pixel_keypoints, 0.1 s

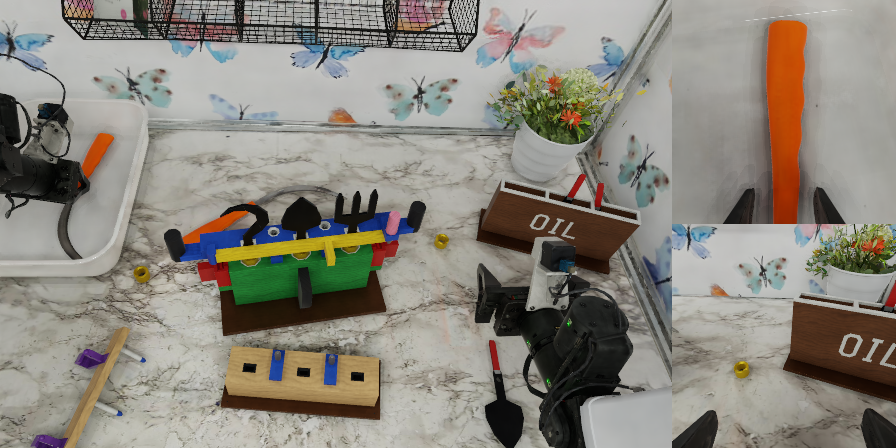R 255 69 720, -8 -62 78, 100 -2 9, 96. L -445 -67 853, 4 3 100, 99 14 -5, 40. Camera 698, 6 -59 -80

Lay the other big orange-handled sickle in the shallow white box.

L164374405238398419198390419
